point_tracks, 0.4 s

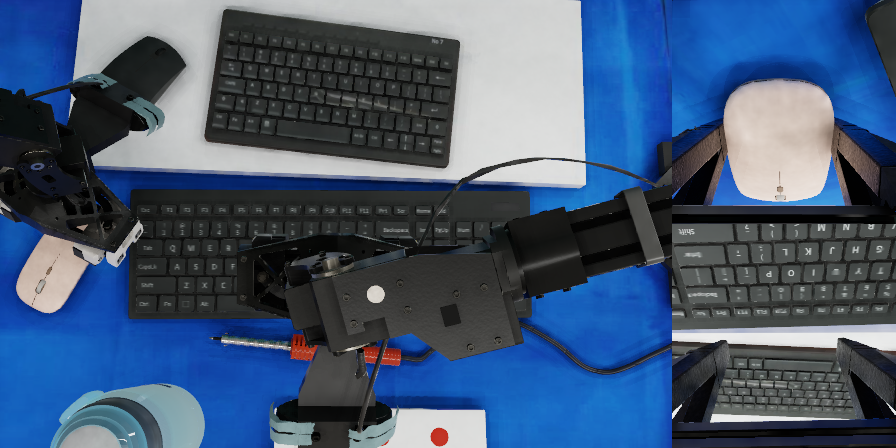R -4 34 636, -4 -7 100, -100 -2 -4, 62. L -277 16 748, -16 41 90, 88 47 -6, 52. Camera 764, 5 -20 -98
0: (337.0, 282.3, 0.516)
1: (376.7, 262.7, 0.637)
2: (285.9, 261.4, 0.634)
10: (51.5, 186.2, 0.640)
11: (103.5, 254.8, 0.746)
12: (45.0, 222.7, 0.750)

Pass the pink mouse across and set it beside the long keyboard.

0: (337.0, 282.4, 0.516)
1: (376.7, 262.8, 0.637)
2: (286.0, 261.4, 0.634)
10: (42.2, 180.9, 0.622)
11: (90.8, 248.7, 0.727)
12: (43.1, 222.4, 0.731)
